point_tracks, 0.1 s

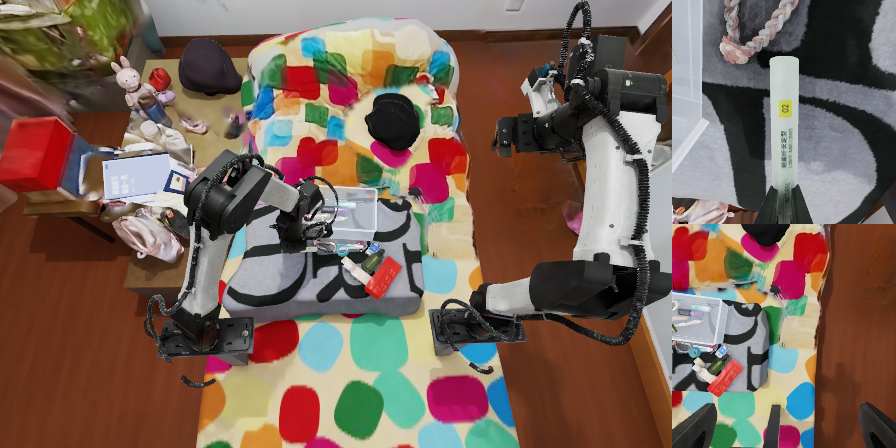R 355 -154 679, -3 2 100, 100 -5 3, 94. L -130 71 1027, -11 52 85, 22 84 -49, 8. Camera 996, 0 -48 -88
0: (561.1, 126.1, 0.559)
1: (490.7, 145.6, 0.678)
2: (548.7, 143.1, 0.681)
10: (291.5, 227.2, 0.925)
11: (292.4, 252.4, 1.020)
12: (290.8, 243.9, 1.034)

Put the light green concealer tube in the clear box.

0: (561.1, 126.1, 0.559)
1: (490.6, 145.6, 0.678)
2: (548.7, 143.1, 0.681)
10: (290.4, 217.9, 0.892)
11: (292.1, 243.8, 0.989)
12: (291.1, 237.7, 0.999)
